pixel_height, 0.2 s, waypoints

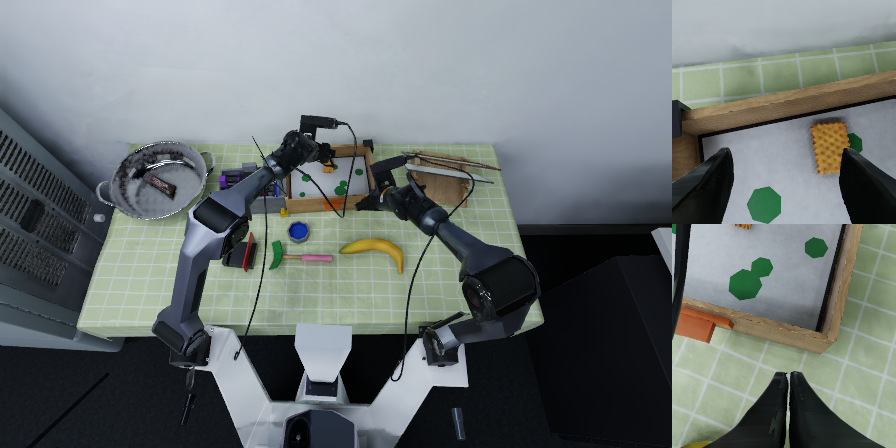R 115 791 491, -19 83 53, 94 -1 35, 0. L -52 806 653, 9 80 59, 99 -1 -13, 57. Camera 938, 2 89 46, 100 -2 0

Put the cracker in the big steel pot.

R382194160501500500500 L319152123499499501501
